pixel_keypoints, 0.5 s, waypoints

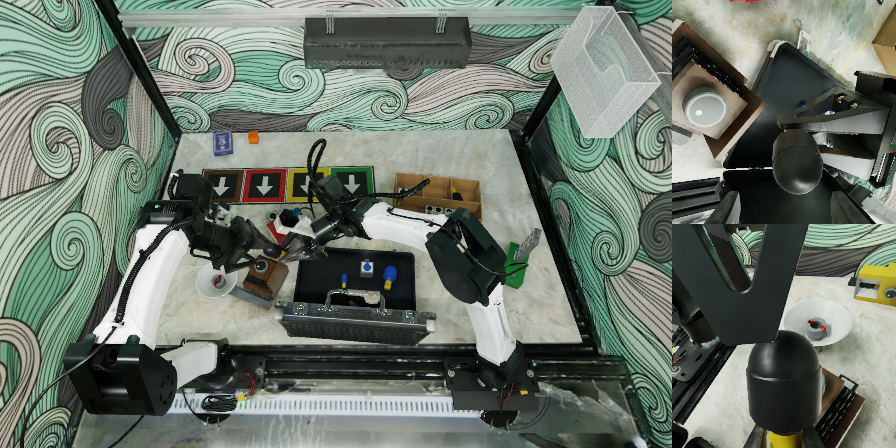R -122 72 842, -84 53 12, -36 -71 61, 16. L -166 61 783, 57 28 77, 71 -63 -30, 51. Camera 888, -2 -52 -85

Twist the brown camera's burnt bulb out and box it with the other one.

R541469514500501571501493561 L368515473429520473406554477
